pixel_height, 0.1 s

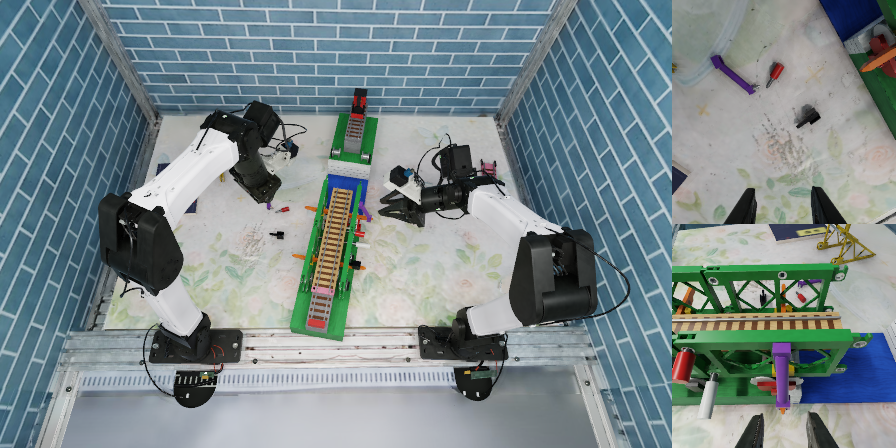R 133 727 460, -84 52 15, 18 2 98, 28. L -154 714 484, 6 99 15, 72 7 -70, 36. Camera 890, 2 87 49, 100 -2 0

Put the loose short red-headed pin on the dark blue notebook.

R385207163500500500501 L265193150499523495499
